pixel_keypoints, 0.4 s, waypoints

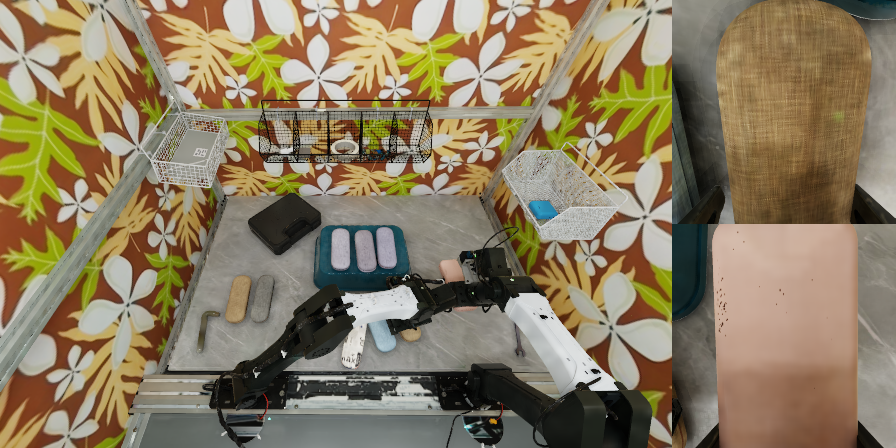R 367 207 807, -2 29 96, 100 -5 3, 67. L 208 295 844, 6 46 89, 96 -28 9, 76. Camera 864, -1 -64 -77

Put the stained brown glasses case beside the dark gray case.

R645602500613606500635604500 L573634510579637509554649510
